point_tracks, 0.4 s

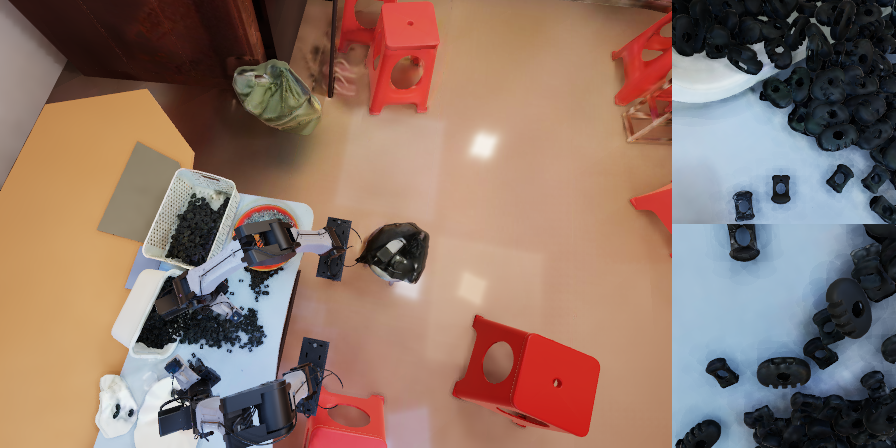R -371 222 1061, -7 23 97, -63 75 -22, 33. L -414 414 1004, -45 -35 82, 78 -60 16, 22. Camera 1115, 0 -29 -96
0: (205.4, 293.8, 0.944)
1: (223.1, 288.4, 1.067)
2: (211.2, 301.9, 1.055)
10: (200.5, 395.5, 0.905)
11: (201.8, 359.5, 1.008)
12: (189.6, 369.2, 1.001)

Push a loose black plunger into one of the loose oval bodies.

0: (206.0, 293.9, 0.945)
1: (223.9, 288.4, 1.067)
2: (212.2, 301.7, 1.056)
10: (200.5, 395.6, 0.905)
11: (201.8, 359.6, 1.008)
12: (189.6, 369.2, 1.001)
